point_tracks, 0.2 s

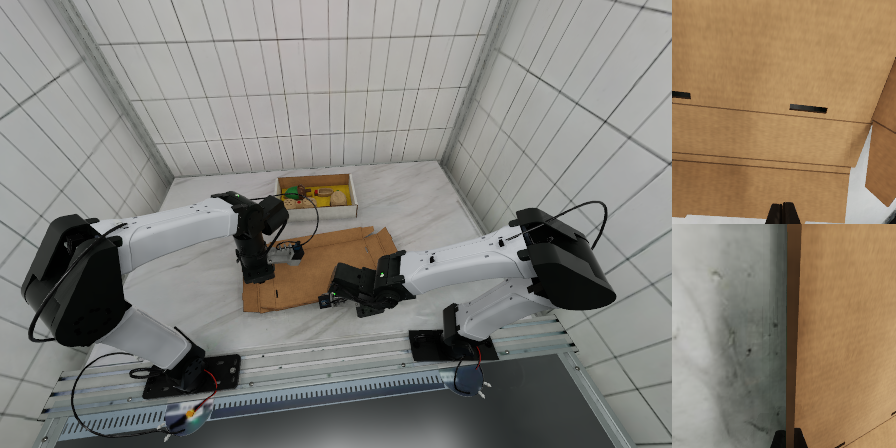R 63 183 694, -12 23 96, -20 -96 21, 2. L -192 143 668, -5 69 72, 36 69 -63, 0. Camera 675, 0 -66 -75
0: (370.7, 293.5, 0.578)
1: (360.3, 296.6, 0.692)
2: (358.5, 288.1, 0.696)
10: (252.7, 250.9, 0.581)
11: (262.2, 282.6, 0.661)
12: (260.8, 276.3, 0.674)

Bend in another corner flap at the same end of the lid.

0: (371.4, 294.4, 0.577)
1: (361.5, 297.9, 0.690)
2: (359.5, 290.4, 0.694)
10: (255.3, 261.3, 0.565)
11: (267.2, 290.9, 0.649)
12: (264.2, 284.8, 0.660)
